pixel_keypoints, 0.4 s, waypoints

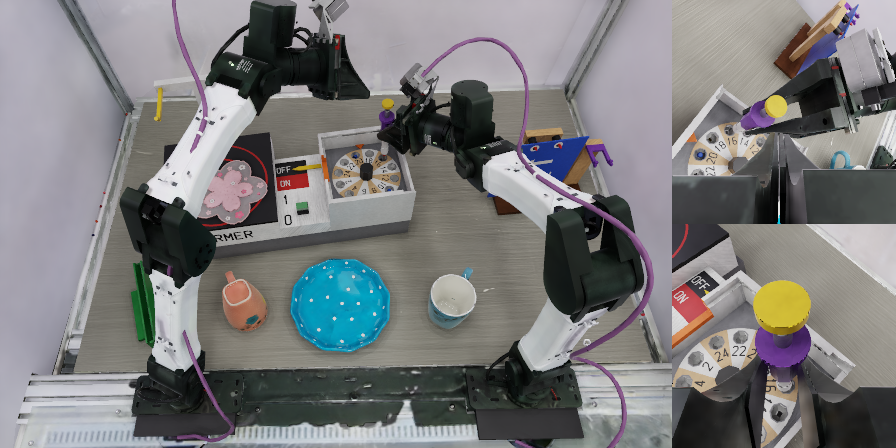R 100 -185 946, -76 -37 53, 61 -69 39, 20. L 45 -236 844, 86 -17 49, 52 35 -78, 0. Camera 938, -3 -51 -86

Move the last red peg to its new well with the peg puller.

R603391519547368521553359512 L474306522537305521530303521
